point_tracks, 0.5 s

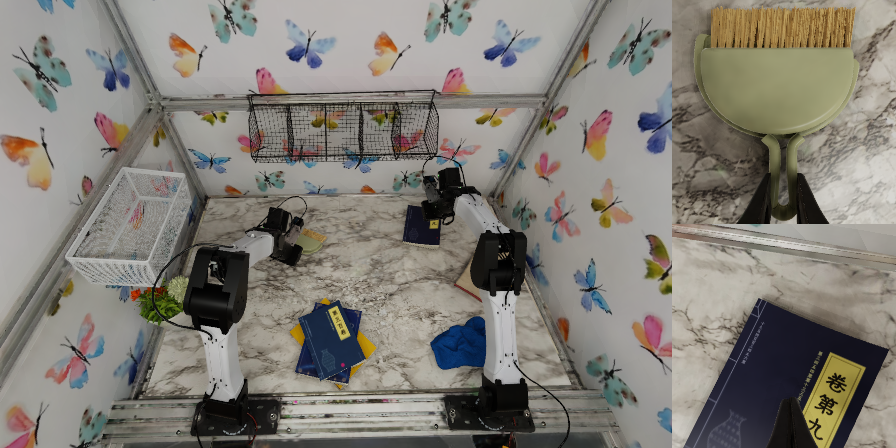R 327 -36 1096, -11 16 98, 98 -13 13, 0. L -140 106 1019, 21 28 94, 90 32 -30, 18. Camera 878, 0 -64 -77
0: (443.3, 206.3, 0.978)
1: (425.4, 214.2, 1.095)
2: (430.7, 213.4, 1.097)
10: (279.6, 248.8, 0.906)
11: (298.3, 258.3, 1.013)
12: (288.5, 254.2, 1.024)

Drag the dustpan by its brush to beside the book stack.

0: (459.3, 202.7, 0.980)
1: (443.6, 211.9, 1.098)
2: (449.2, 212.6, 1.097)
10: (267.9, 270.3, 0.866)
11: (286.5, 280.1, 0.973)
12: (277.2, 276.0, 0.982)
